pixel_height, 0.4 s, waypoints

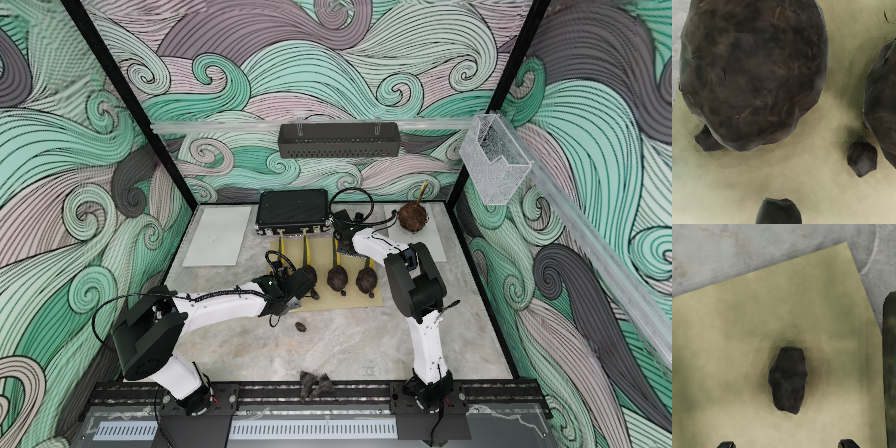R 59 814 587, 12 85 51, 97 0 -23, 41. L -173 814 396, -13 85 51, 97 1 23, 20. Camera 880, -1 76 65, 100 1 0

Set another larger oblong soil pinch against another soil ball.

R355248059500501500501 L285297060499494500495
